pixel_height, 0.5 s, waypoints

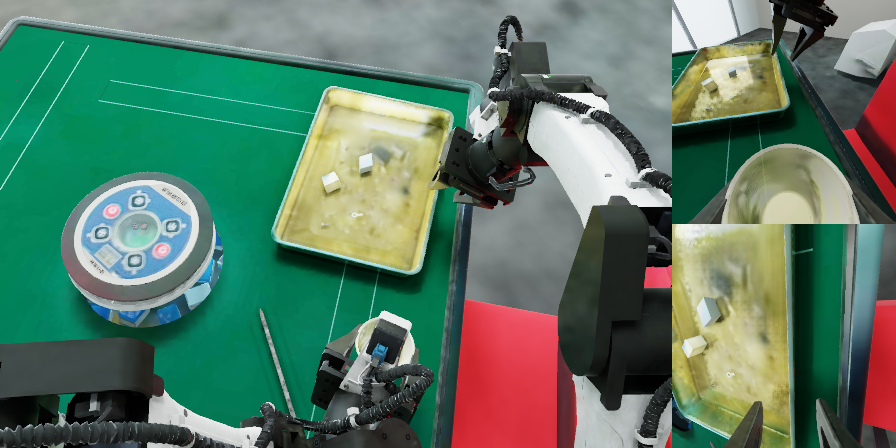R 158 653 456, -35 91 22, 88 40 -25, 38. L 61 641 227, 37 34 86, 91 4 -41, 65. Camera 720, 1 85 52, 100 -1 0

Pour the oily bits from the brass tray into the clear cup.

R444188058500499500499 L387345082500500498486
